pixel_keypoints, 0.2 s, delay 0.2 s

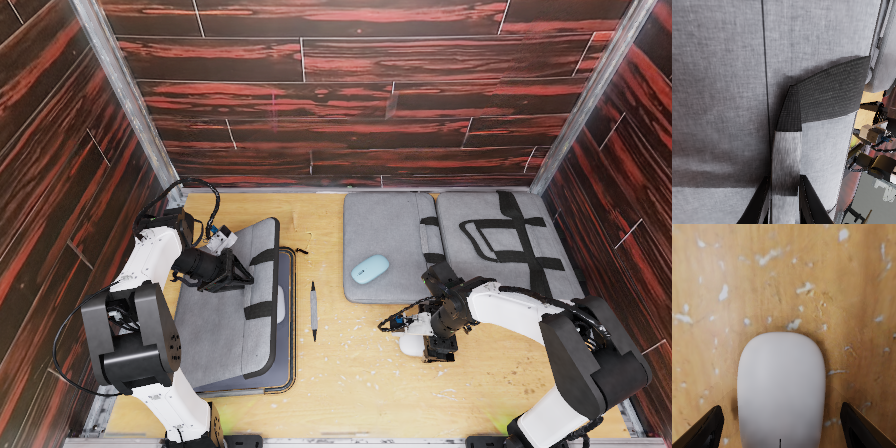R 211 278 905, -24 61 75, 2 -77 63, 85. L -206 130 866, 65 40 65, 75 -45 -48, 18. Camera 905, -1 -63 -78

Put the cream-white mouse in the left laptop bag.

R608644507589706509584647503 L363559500412583505406588495
